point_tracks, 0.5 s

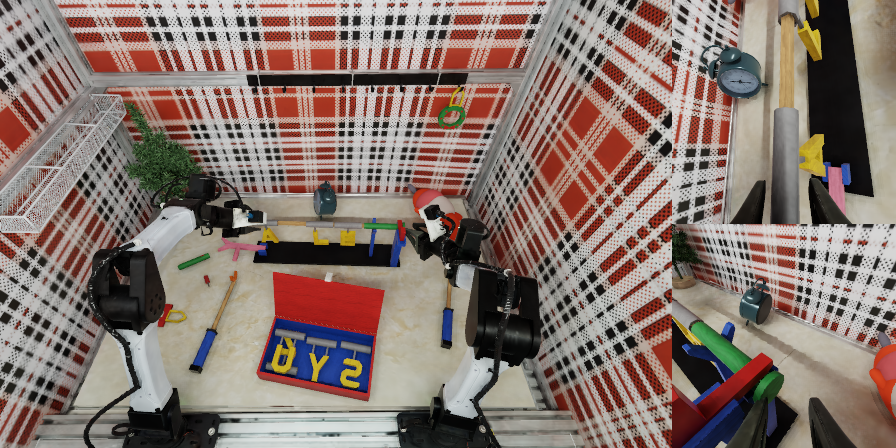R 219 16 945, -59 -41 70, 79 -46 39, 29. L -234 -4 964, 64 11 76, -3 99 -12, 32. Camera 882, 0 -65 -76
0: (446.8, 249.0, 0.861)
1: (406.4, 233.6, 0.935)
2: (418.4, 225.6, 0.954)
10: (218.8, 217.6, 0.873)
11: (255.5, 231.5, 0.961)
12: (256.5, 213.9, 0.968)

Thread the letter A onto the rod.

0: (459.9, 255.4, 0.833)
1: (416.6, 240.5, 0.908)
2: (428.7, 231.6, 0.928)
10: (203.9, 216.4, 0.842)
11: (243.2, 231.0, 0.931)
12: (244.3, 212.8, 0.937)
